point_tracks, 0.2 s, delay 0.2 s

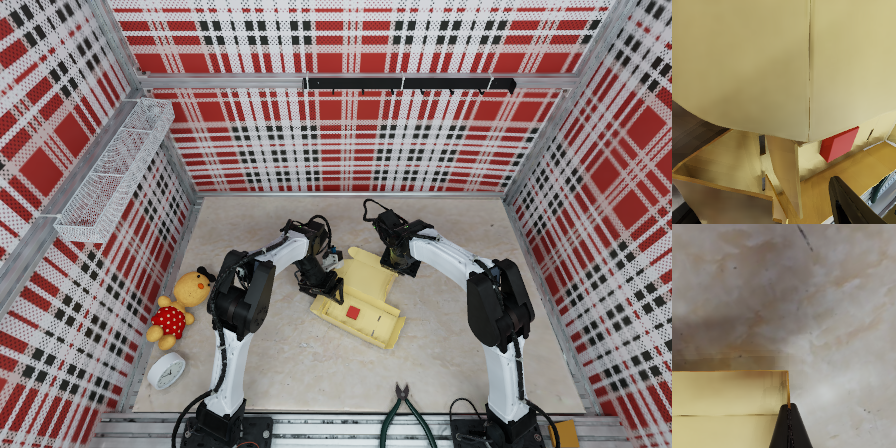R 189 129 975, 15 39 91, 89 35 -30, 1. L -19 212 950, 40 75 52, 78 2 -63, 76. Camera 911, 0 -62 -78
0: (401.9, 255.7, 0.866)
1: (397.2, 266.8, 0.978)
2: (404.1, 269.6, 0.971)
10: (310.8, 269.5, 0.888)
11: (342.6, 300.9, 0.920)
12: (317.1, 295.5, 0.980)

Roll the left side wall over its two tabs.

0: (401.9, 255.4, 0.866)
1: (397.4, 266.4, 0.978)
2: (403.8, 269.1, 0.972)
10: (320.8, 269.6, 0.856)
11: (348.2, 300.7, 0.910)
12: (319.4, 292.1, 0.958)
